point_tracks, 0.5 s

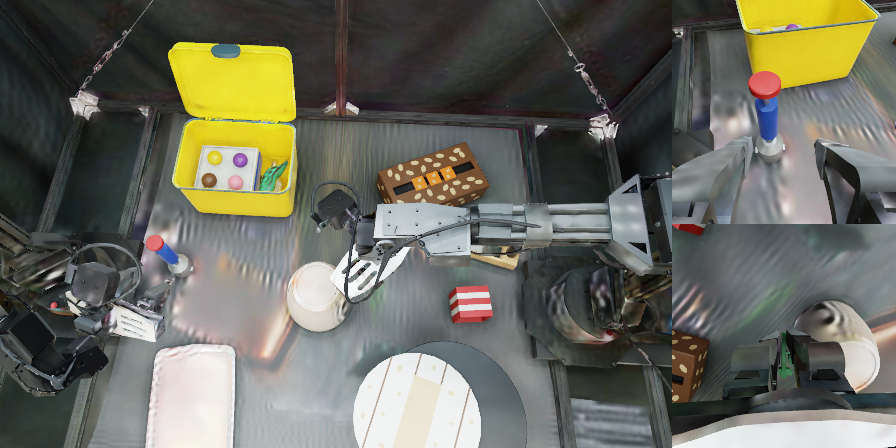R 64 84 745, -2 37 93, -76 60 -25, 3. L -308 90 763, 29 -52 80, 95 29 -16, 50. Camera 871, 0 -37 -93
0: (382.8, 252.4, 0.633)
1: (379.9, 270.3, 0.748)
2: (369.5, 279.0, 0.742)
10: (104.6, 326.7, 0.666)
11: (172.6, 283.2, 0.757)
12: (136.4, 270.7, 0.768)

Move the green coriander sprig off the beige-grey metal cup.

0: (419.7, 249.0, 0.669)
1: (411.6, 267.2, 0.783)
2: (404.0, 275.0, 0.778)
10: (101.6, 319.3, 0.657)
11: (175.7, 289.2, 0.754)
12: (141.6, 272.9, 0.769)
